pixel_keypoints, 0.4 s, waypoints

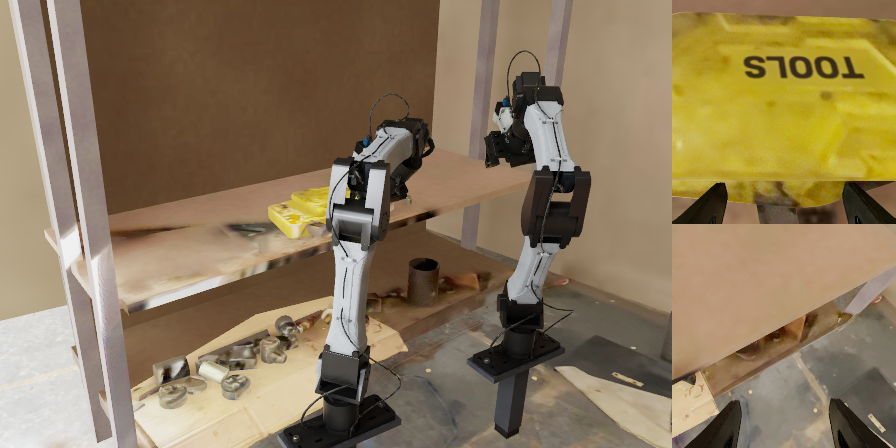R 380 -141 1362, -10 40 91, 99 -6 13, 59. L 68 -48 1332, -42 44 79, 82 -20 54, 75. Camera 932, 0 -93 -37

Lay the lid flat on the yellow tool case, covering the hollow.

R683368500646410500681408500 L556428501547463502512474500
